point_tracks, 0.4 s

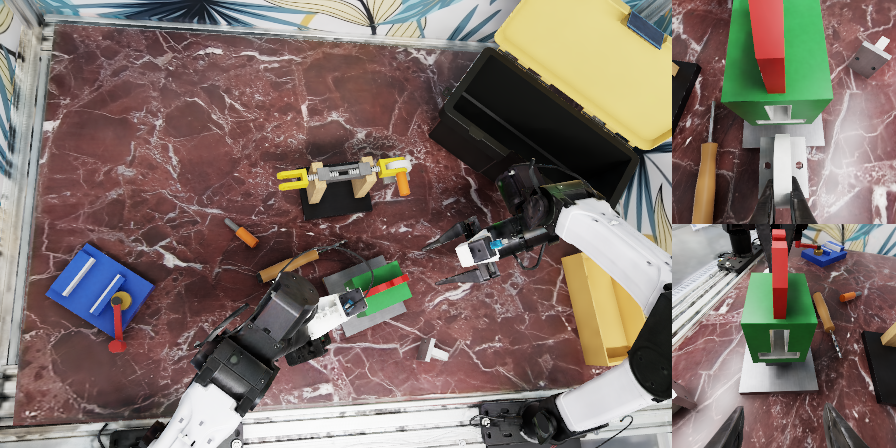R 167 67 800, -90 37 22, -35 -93 13, 55. L -20 140 754, 46 -6 88, 37 92 -14, 10. Camera 857, 17 -24 -96
0: (506.9, 238.3, 0.774)
1: (444.6, 285.8, 0.796)
2: (427.7, 243.3, 0.805)
10: (280.0, 333.0, 0.648)
11: (327.0, 322.4, 0.752)
12: (319.8, 304.1, 0.756)

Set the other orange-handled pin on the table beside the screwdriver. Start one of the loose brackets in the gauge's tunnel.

0: (501.6, 242.7, 0.780)
1: (440.6, 290.7, 0.800)
2: (423.3, 248.3, 0.812)
10: (281.1, 331.4, 0.647)
11: (326.6, 317.8, 0.752)
12: (321.8, 305.8, 0.754)
